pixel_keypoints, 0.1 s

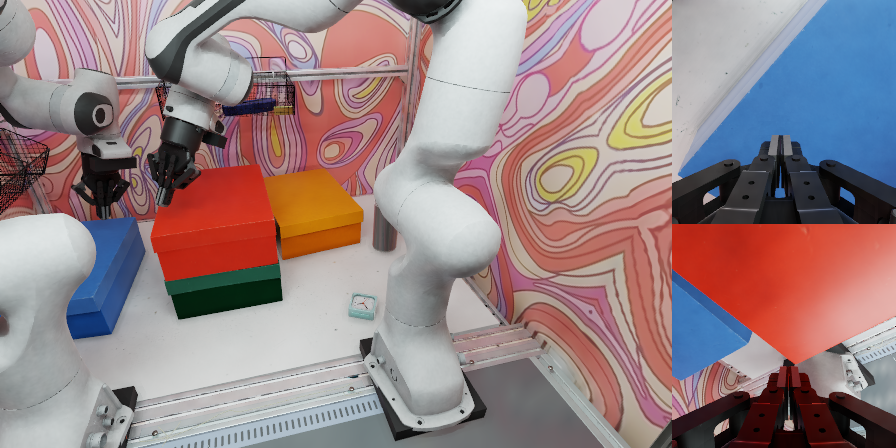R -348 -55 758, -31 95 7, 88 32 -34, 1. L -582 -31 935, -17 91 37, -58 21 -79, 1. Camera 644, 0 -86 -52

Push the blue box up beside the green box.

R324384495306467497311470500 L268412516266480521272479514
